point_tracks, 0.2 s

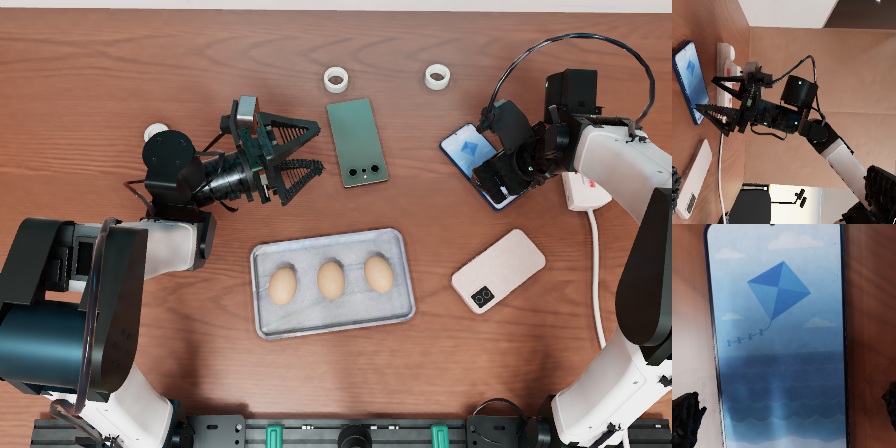R 271 -94 830, -21 2 98, 80 -57 18, 95. L -31 -99 676, 93 -32 15, 2 -37 -93, 95. Camera 785, 1 -32 -95
0: (543.0, 156.7, 0.713)
1: (472.7, 186.8, 0.820)
2: (524.3, 148.9, 0.840)
10: (227.4, 178.2, 0.659)
11: (311.9, 127.2, 0.622)
12: (314.1, 170.7, 0.730)

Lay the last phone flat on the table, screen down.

0: (538.0, 162.3, 0.730)
1: (469.7, 193.4, 0.835)
2: (520.3, 157.0, 0.859)
10: (235.6, 168.7, 0.658)
11: (320.5, 117.6, 0.620)
12: (321.7, 160.5, 0.728)
